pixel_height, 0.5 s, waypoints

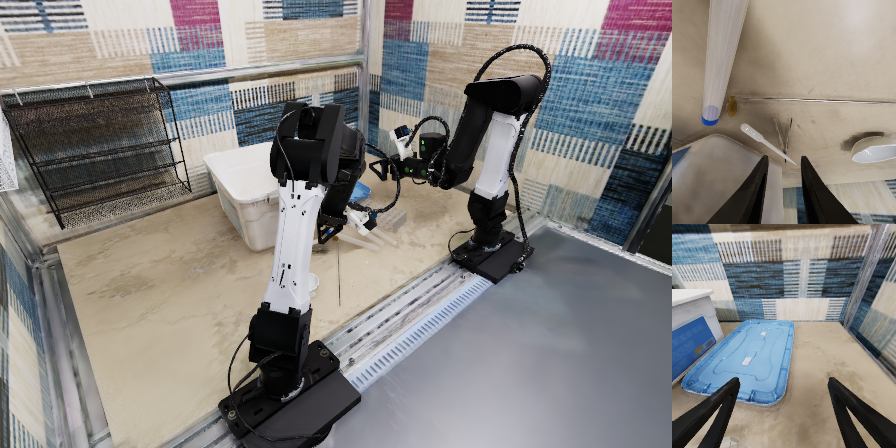R 145 436 1023, -66 16 74, 75 2 66, 94. L -36 508 733, -34 94 -2, 5 0 -100, 34. Camera 564, 0 54 84, 100 0 0

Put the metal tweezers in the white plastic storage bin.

R384162129 L316250011501498500499
